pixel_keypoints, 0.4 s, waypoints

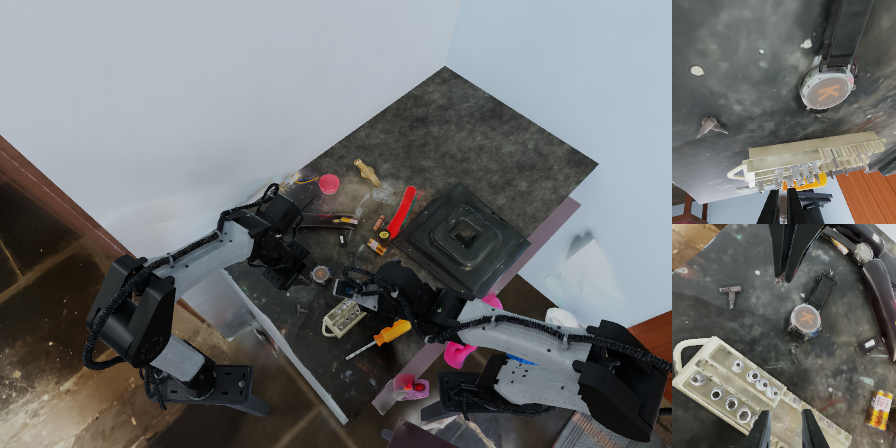R 51 153 863, -57 0 82, 23 -96 17, 19. L -68 129 904, 46 53 71, 63 -76 16, 5. Camera 936, -2 -49 -87

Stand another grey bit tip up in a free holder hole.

R552610512504586491514557485 L451525506496553476492564480
